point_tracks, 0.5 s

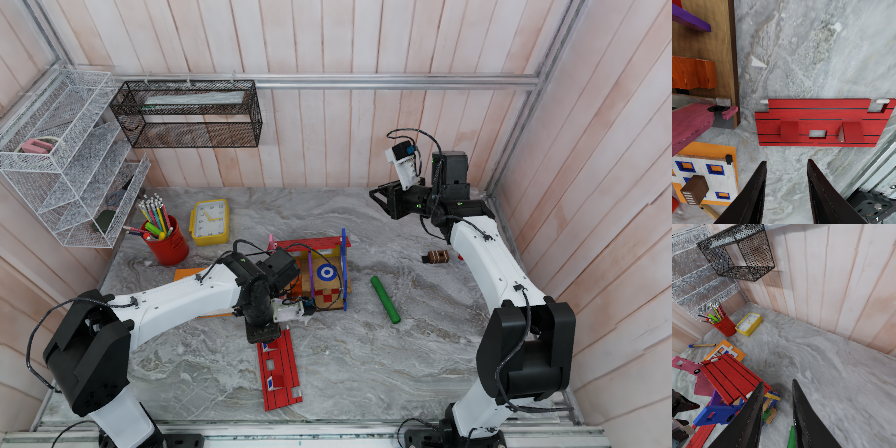R 95 -70 821, -67 -20 72, 74 -32 60, 27. L -155 240 835, 2 62 79, 24 76 -60, 42. Camera 877, 0 -64 -77
0: (424.5, 201.1, 0.735)
1: (371.9, 195.3, 0.807)
2: (386.0, 189.6, 0.835)
10: (257.3, 307.3, 0.740)
11: (268.9, 343.8, 0.816)
12: (265.3, 318.2, 0.853)

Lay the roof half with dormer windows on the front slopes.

0: (424.5, 201.2, 0.735)
1: (371.9, 195.4, 0.807)
2: (385.9, 189.8, 0.835)
10: (256.0, 308.4, 0.741)
11: (266.9, 345.9, 0.815)
12: (263.2, 320.3, 0.853)
